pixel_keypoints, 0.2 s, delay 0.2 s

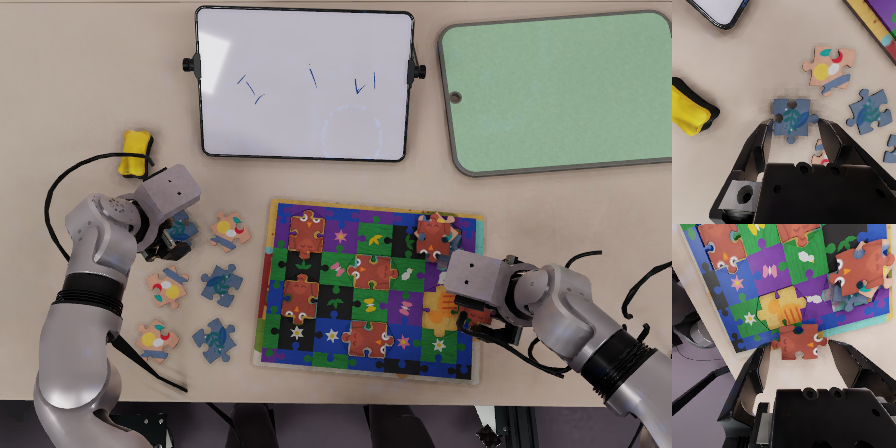R 188 102 821, -28 17 95, 32 -91 25, 67. L -219 10 863, 25 8 97, 59 77 -22, 53. Camera 859, -1 -24 -97

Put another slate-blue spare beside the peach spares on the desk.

R673608504620668503627576501 L289504506351542507324485505
